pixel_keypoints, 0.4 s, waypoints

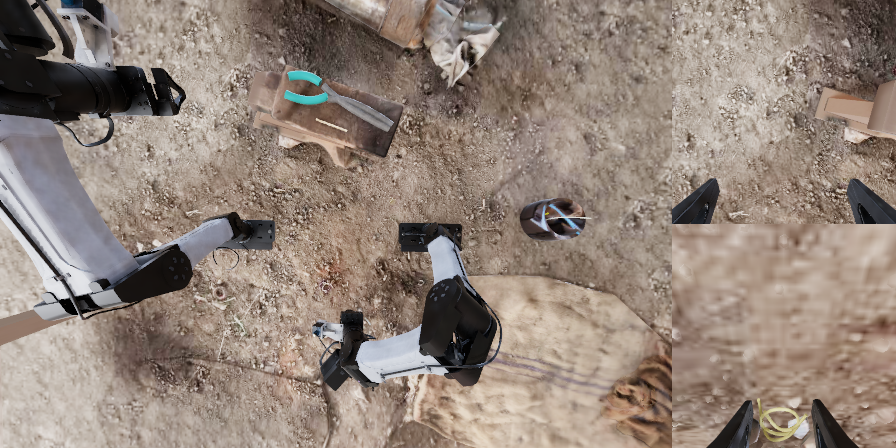R 45 314 722, -2 3 100, 1 -100 3, 45. L -339 -243 406, 0 -48 88, 100 0 0, 94. Camera 718, 0 3 -100

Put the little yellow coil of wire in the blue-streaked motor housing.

R516667507512658506512623505 L257301500351307500287306500
